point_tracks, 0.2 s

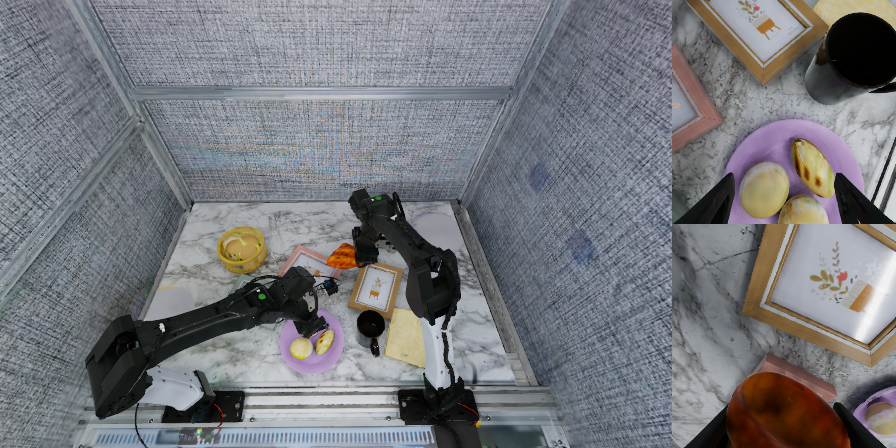R 79 101 929, -12 60 79, 6 80 -60, 72. L -46 250 802, 51 37 77, 46 64 -61, 70. Camera 896, 0 -65 -76
0: (368.5, 234.1, 0.834)
1: (359.1, 243.5, 0.956)
2: (362.3, 268.2, 0.901)
10: (292.2, 308.1, 0.709)
11: (326.7, 328.2, 0.775)
12: (312.8, 301.2, 0.830)

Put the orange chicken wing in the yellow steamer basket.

0: (368.5, 234.1, 0.834)
1: (359.6, 247.6, 0.946)
2: (361.7, 263.8, 0.911)
10: (290.1, 300.8, 0.723)
11: (326.7, 311.4, 0.801)
12: (316.7, 280.9, 0.833)
